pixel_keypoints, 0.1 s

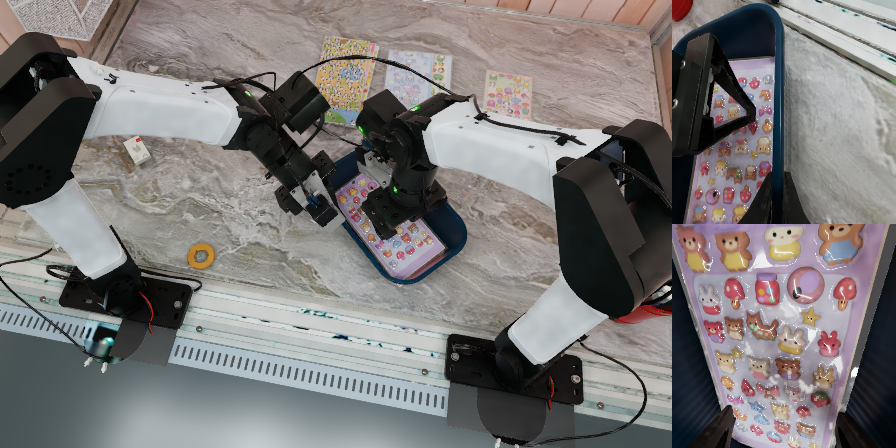R 102 -4 756, -2 45 89, 83 -49 27, 70. L 2 -15 739, 60 63 49, -76 64 10, 8. Camera 725, 0 -42 -91

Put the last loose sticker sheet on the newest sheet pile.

R574438484535522476575486486 L451406504496488507505476509
